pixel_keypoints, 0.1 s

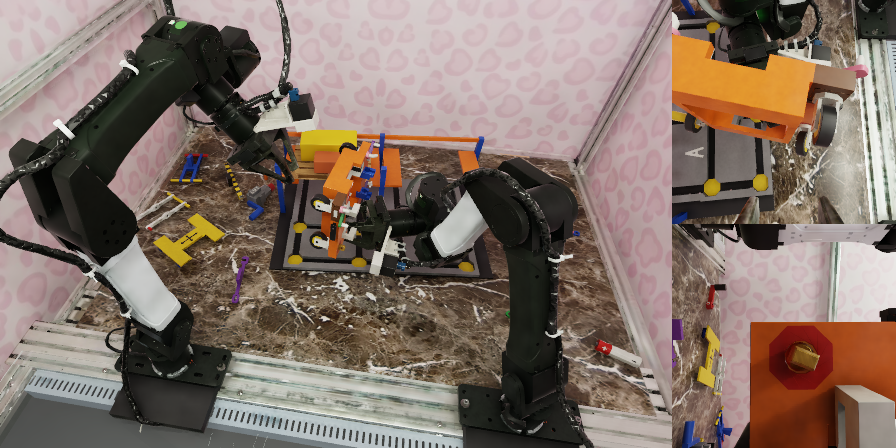R 4 7 783, -98 9 -16, 6 -65 -76, 31. L -77 -87 675, 61 63 48, -15 69 -71, 33. Camera 746, 0 -67 -74

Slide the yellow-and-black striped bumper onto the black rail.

R562497500501511485502501515 L383339503435432523436401528
